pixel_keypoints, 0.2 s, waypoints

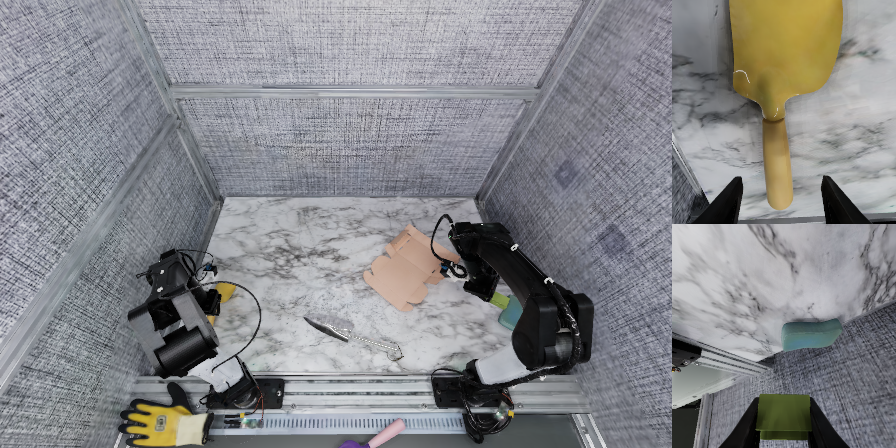R 430 198 791, 50 67 56, 55 -74 40, 32. L -390 267 850, 2 65 76, 100 4 -5, 57. Camera 882, 0 -63 -77

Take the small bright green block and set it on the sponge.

R667556547668605538671599520 L356604501383632502361630501
